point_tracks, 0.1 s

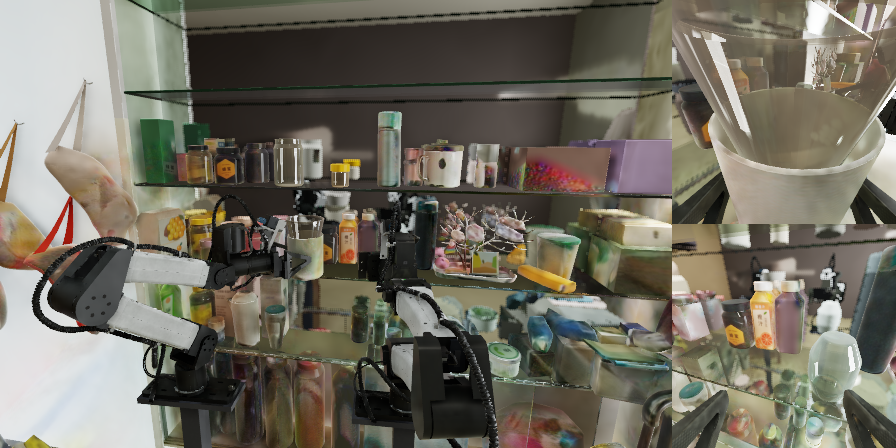R 116 86 931, -12 -20 97, 99 -2 12, 94. L -97 82 939, 87 -10 49, 50 17 -85, 91. Camera 637, 0 -98 -21
0: (393.5, 272.5, 0.814)
1: (359.3, 257.9, 0.924)
2: (402.0, 256.4, 0.937)
10: (254.1, 262.1, 0.880)
11: (308.0, 260.7, 0.892)
12: (290.7, 250.4, 0.986)

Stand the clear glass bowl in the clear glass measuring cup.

0: (398.2, 279.4, 0.824)
1: (370.0, 261.3, 0.942)
2: (413.5, 262.1, 0.939)
10: (253.8, 261.5, 0.881)
11: (306.4, 259.1, 0.899)
12: (291.5, 250.3, 0.980)
